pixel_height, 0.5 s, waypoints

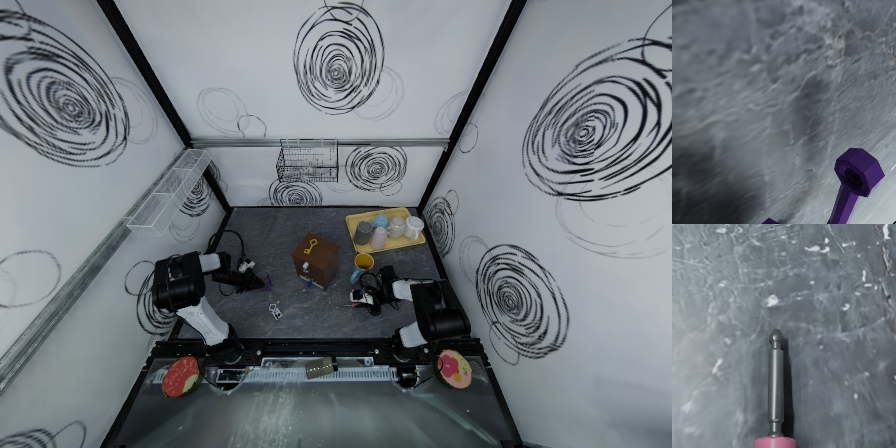R 96 878 292, -75 66 -3, -7 -3 100, 15. L -325 869 375, 72 69 8, 64 -70 32, 6. Camera 892, 1 77 64, 100 -1 0

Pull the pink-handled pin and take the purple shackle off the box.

R357306016497499502515 L262287018493499497494
